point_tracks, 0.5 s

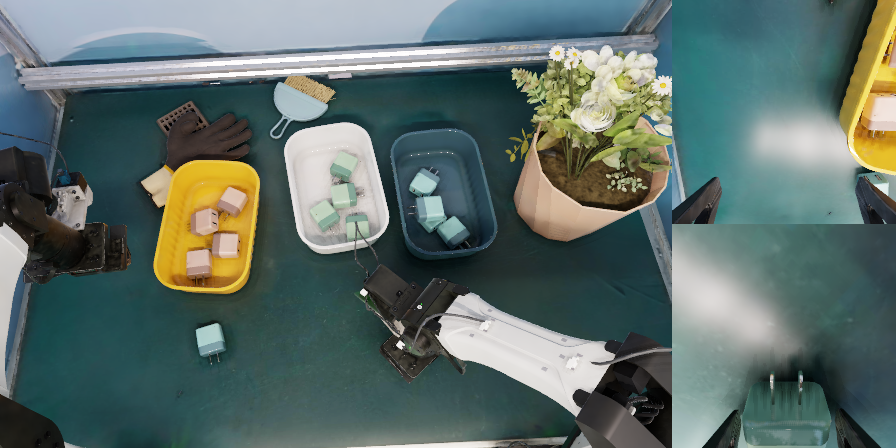R 131 206 810, 4 41 91, 74 -62 25, 63. L -367 57 749, -2 27 96, 99 -12 5, 92. Camera 847, -2 -38 -92
0: (424.1, 334.2, 0.700)
1: (397.4, 366.6, 0.800)
2: (432.8, 331.9, 0.820)
10: (53.4, 243.7, 0.633)
11: (132.6, 257.0, 0.752)
12: (57.9, 266.1, 0.746)

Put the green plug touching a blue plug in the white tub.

0: (422.0, 333.7, 0.704)
1: (402.6, 356.4, 0.809)
2: (422.0, 337.6, 0.820)
10: (53.4, 243.6, 0.633)
11: (132.9, 257.0, 0.752)
12: (57.4, 266.2, 0.746)
